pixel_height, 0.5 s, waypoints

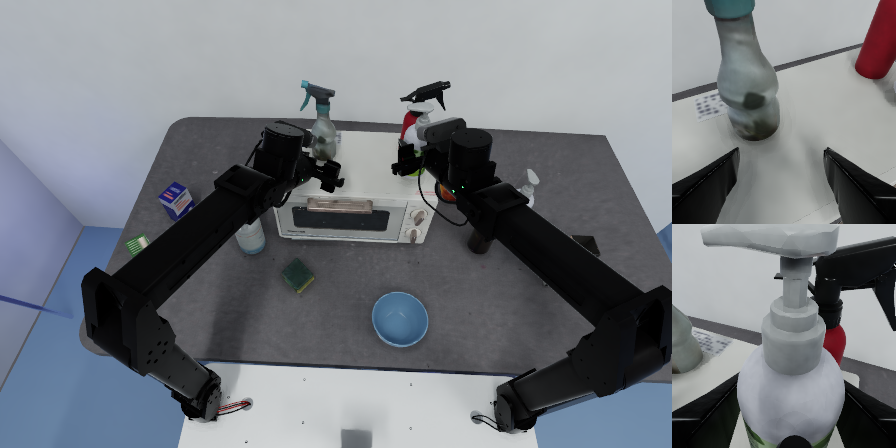R 164 547 578, -33 28 90, 94 0 34, 57. L -32 584 554, 40 52 75, 88 0 -47, 62. Camera 845, 0 83 56, 100 -1 0

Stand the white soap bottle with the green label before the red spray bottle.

R415146279499501499460 L319161261500500500501
